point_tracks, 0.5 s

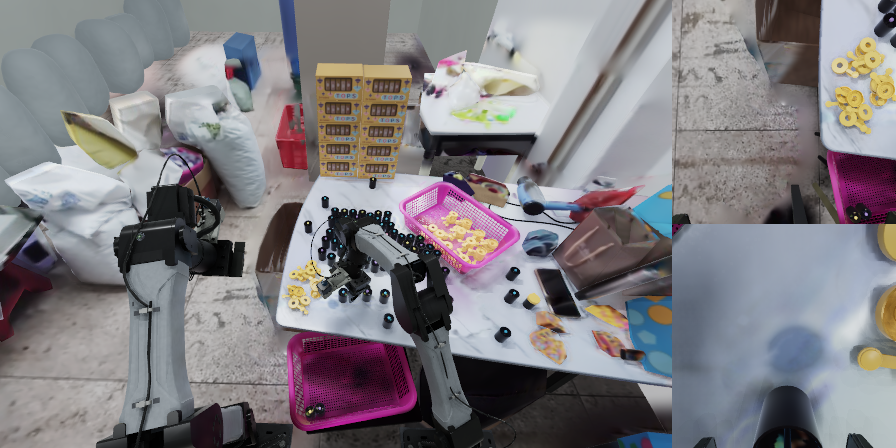R 27 202 910, -21 78 59, -62 -57 54, 63. L -246 80 646, 1 22 98, 100 2 -1, 92. Camera 846, 0 -68 -74
0: (355.0, 263.4, 0.839)
1: (354.0, 301.7, 0.887)
2: (336.5, 282.4, 0.932)
10: (193.3, 254.7, 0.529)
11: (246.1, 262.2, 0.645)
12: (193.3, 261.0, 0.646)

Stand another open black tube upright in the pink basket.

0: (355.0, 263.4, 0.839)
1: (349.1, 296.3, 0.899)
2: (341.0, 287.4, 0.920)
10: (193.2, 254.7, 0.528)
11: (246.1, 262.1, 0.645)
12: (193.3, 260.9, 0.646)
